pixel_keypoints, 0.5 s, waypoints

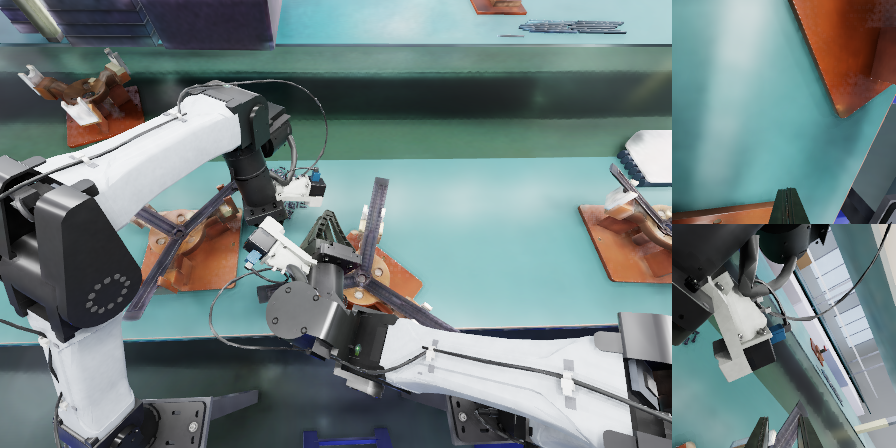R -16 -6 447, 2 -84 54, 54 -45 -72, 18. L -118 15 547, 14 71 69, 31 63 -71, 2. Camera 586, 2 -47 -88

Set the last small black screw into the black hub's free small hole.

R485601528483504530494486522 L418407483458487465454483459
